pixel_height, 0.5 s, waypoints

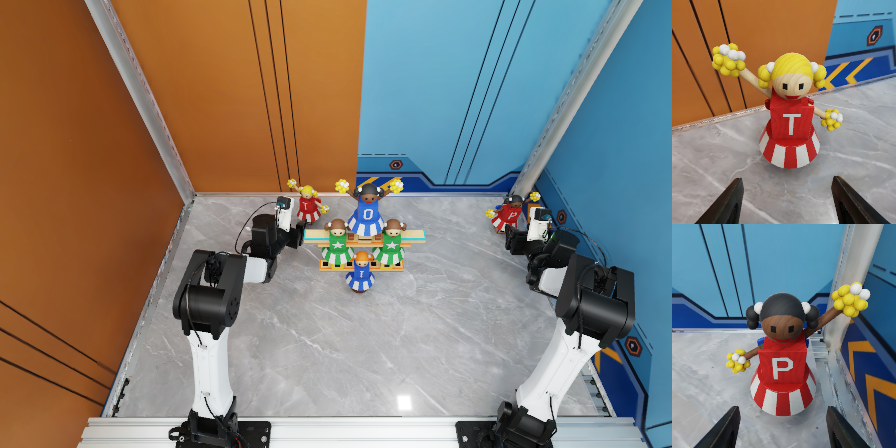R 544 788 649, 0 25 97, 100 0 0, 63. L -123 785 677, 34 29 89, 93 0 -36, 63. Camera 883, 0 77 64, 100 0 0

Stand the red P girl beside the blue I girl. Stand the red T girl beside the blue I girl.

R519227096500500500501 L298217097504502499501
